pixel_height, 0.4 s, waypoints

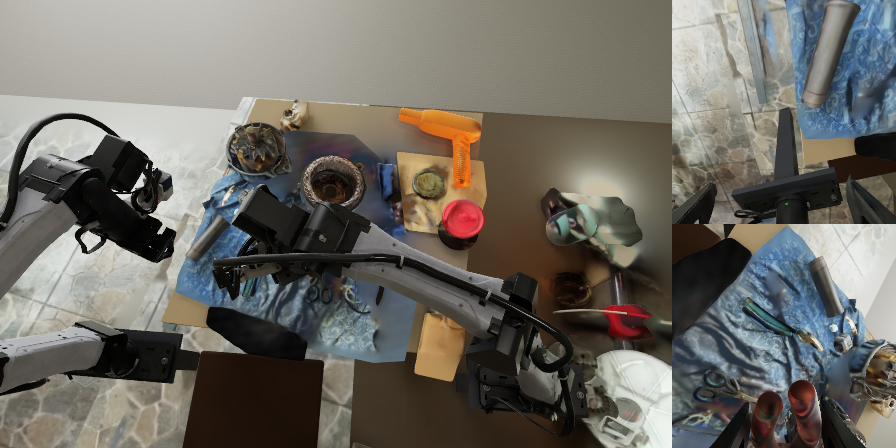R -111 683 201, -41 89 18, -40 -35 85, 46. L -353 720 235, -1 100 0, 91 1 -41, 91. Camera 858, 0 94 35, 100 0 0

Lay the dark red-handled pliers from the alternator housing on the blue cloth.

R276273137516465480455 L146242138500500500501
